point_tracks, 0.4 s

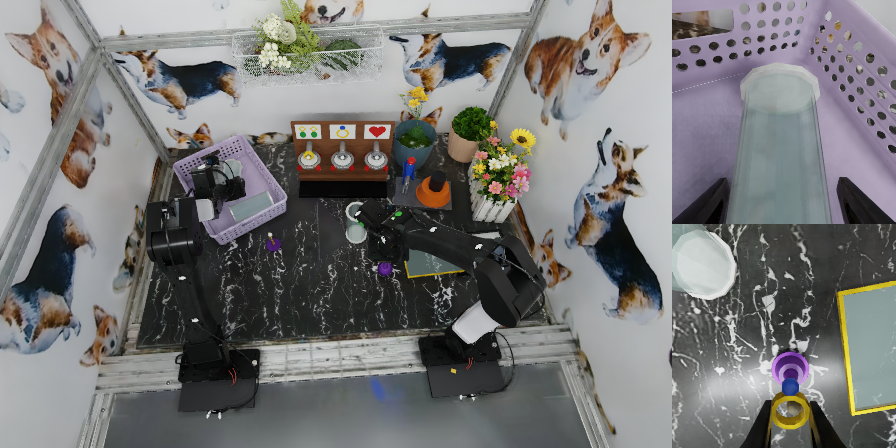R 137 86 991, 3 31 95, 100 5 -5, 25. L -345 -133 1201, 11 -40 91, 97 -17 -19, 74. Camera 977, -2 -52 -85
0: (391.3, 243.8, 0.877)
1: (378.0, 255.0, 0.992)
2: (394.5, 255.9, 0.989)
10: (216.6, 195.6, 1.092)
11: (244.6, 181.0, 1.192)
12: (218.6, 186.3, 1.210)

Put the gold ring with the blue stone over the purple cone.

0: (389.6, 251.7, 0.911)
1: (380.0, 262.7, 1.025)
2: (391.8, 263.2, 1.023)
10: (216.8, 195.5, 1.093)
11: (244.4, 180.6, 1.193)
12: (218.4, 185.9, 1.211)
